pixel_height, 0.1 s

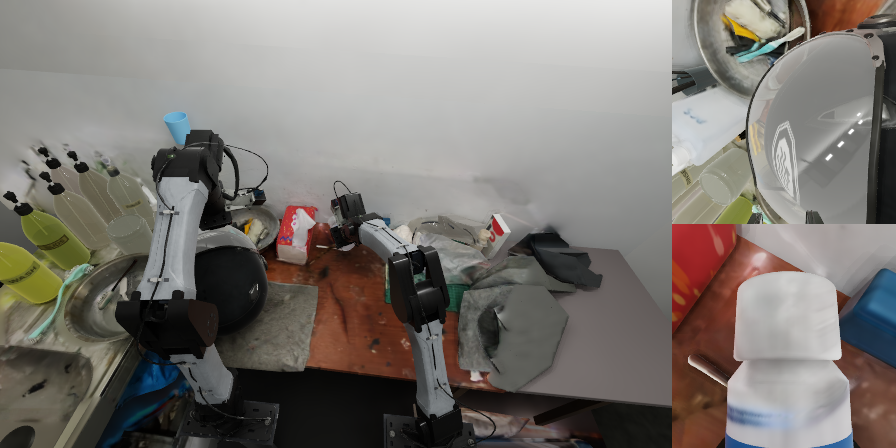R 43 755 644, -19 81 55, 91 -7 41, 48. L -268 518 489, -19 91 38, 34 42 -84, 22. Camera 837, 2 73 68, 100 -3 0

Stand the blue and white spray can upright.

R350249059496526501456 L234219300497503499501
